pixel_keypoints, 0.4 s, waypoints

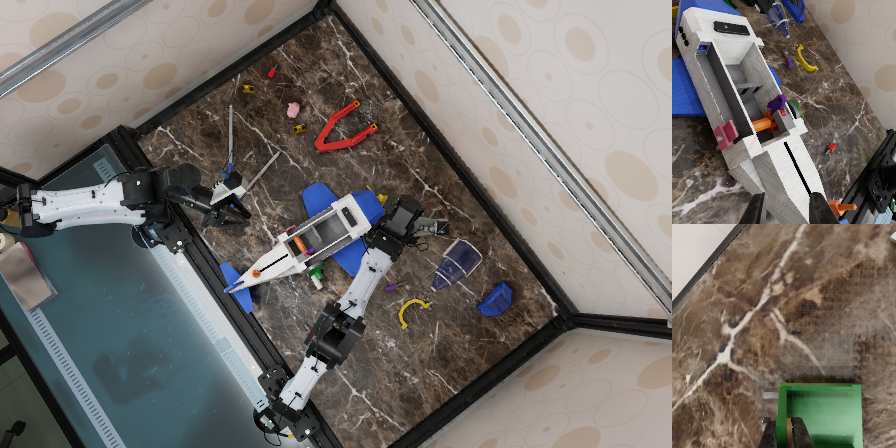R 220 -21 1305, 50 -26 83, 1 96 29, 8. L -221 -13 1158, 83 40 39, -2 72 -69, 24. Camera 1346, 0 -15 -99

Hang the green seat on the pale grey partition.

R566501431585475435585487434 L363461500408501502411485498
